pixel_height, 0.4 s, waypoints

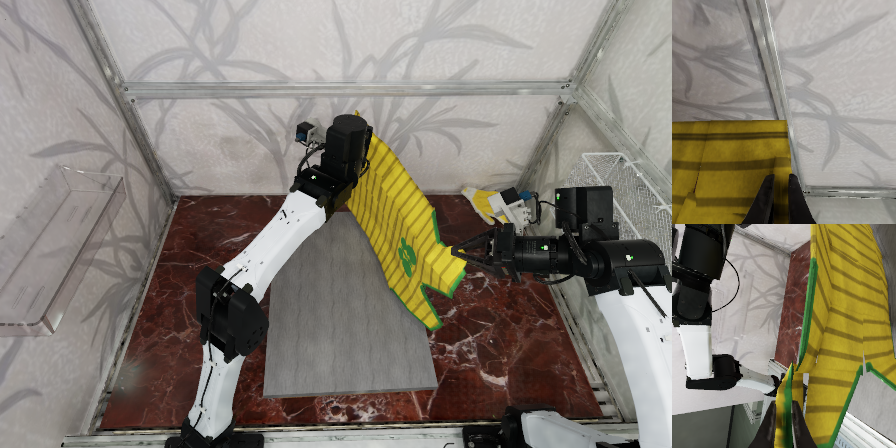R 213 512 378, -83 43 35, 51 84 18, 11. L 47 474 682, 18 12 98, 18 -98 8, 11. Camera 897, 0 76 65, 100 0 0

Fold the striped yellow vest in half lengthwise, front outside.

R461250406500493508489 L356120440502500493489
